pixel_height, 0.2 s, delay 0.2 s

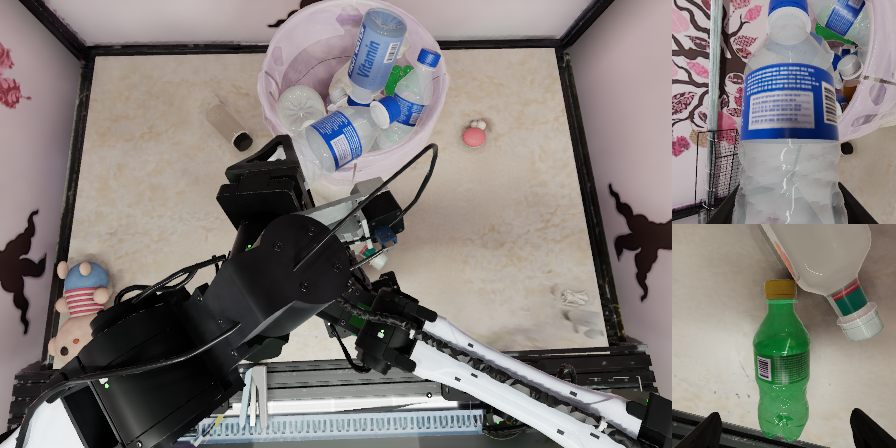R 40 652 15, -8 98 19, 94 1 35, 85. L -47 358 142, 10 44 89, 21 87 -45, 54. Camera 759, 1 98 22, 100 -1 0

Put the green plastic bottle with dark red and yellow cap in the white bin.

R357298107500500499500 L320120403505527567459
